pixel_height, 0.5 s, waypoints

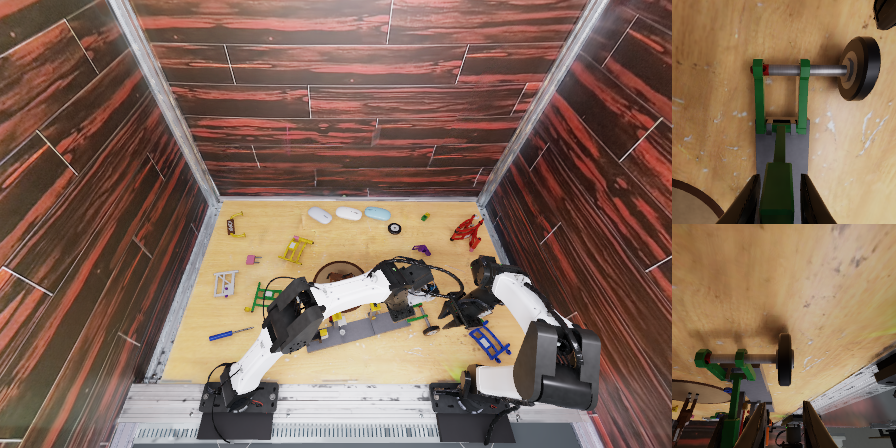R 317 820 291, -42 90 -10, 24 1 -97, 28. L 195 829 327, 28 96 6, 25 -1 -97, 27. Camera 911, 0 78 62, 100 0 0

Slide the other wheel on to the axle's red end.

R445321091500500500501 L403308096502500495499
